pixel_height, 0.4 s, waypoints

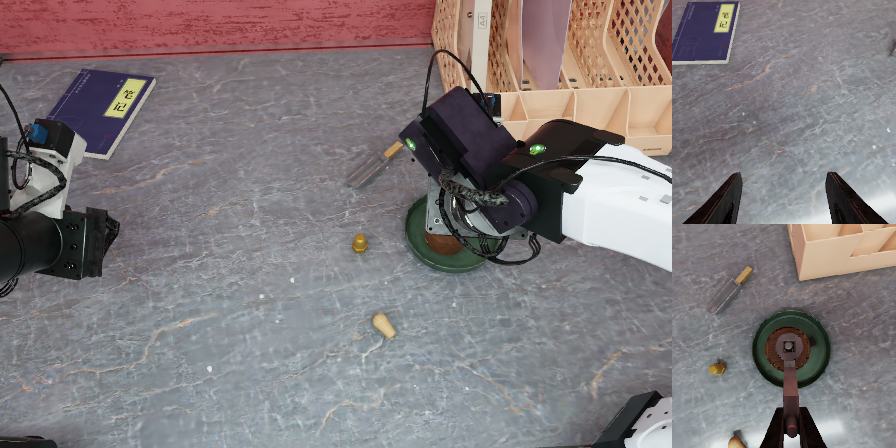R 149 558 404, 7 82 57, 99 -2 -10, 10. L -275 545 368, 14 73 67, 98 -1 -20, 60. Camera 714, 0 83 56, 100 0 0

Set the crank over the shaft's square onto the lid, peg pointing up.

R465210148500500501490 L086226169500500500501
